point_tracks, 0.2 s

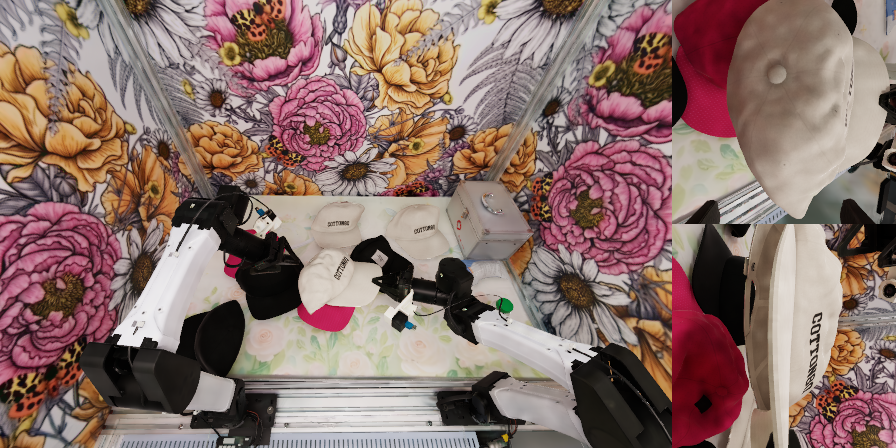R 107 151 673, -93 -11 34, -12 -79 -60, 4. L -123 97 625, 61 44 66, 79 -35 -50, 63. Camera 795, 0 -64 -76
0: (425.1, 291.2, 0.632)
1: (377.0, 284.8, 0.680)
2: (376.8, 278.9, 0.666)
10: (243.6, 244.9, 0.546)
11: (297.7, 259.3, 0.604)
12: (274.1, 268.4, 0.645)

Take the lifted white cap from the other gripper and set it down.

0: (426.3, 291.7, 0.626)
1: (377.1, 285.2, 0.666)
2: (377.1, 280.5, 0.653)
10: (243.8, 245.1, 0.546)
11: (297.7, 259.7, 0.604)
12: (274.3, 268.8, 0.645)
